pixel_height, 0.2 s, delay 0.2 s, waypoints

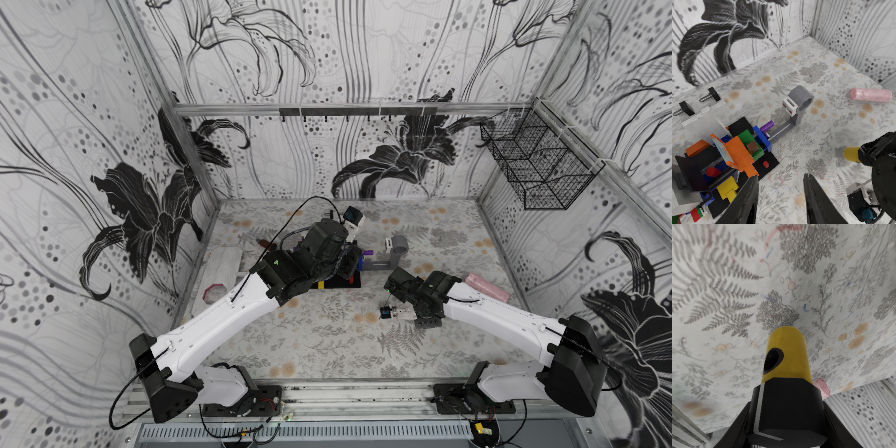R 246 774 331, 26 91 32, -10 -31 95, 46. L 39 572 401, 51 57 64, 79 -2 -62, 32. Camera 895, 0 77 64, 100 1 0

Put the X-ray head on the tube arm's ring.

R414297126544514515454 L357246325503501499501
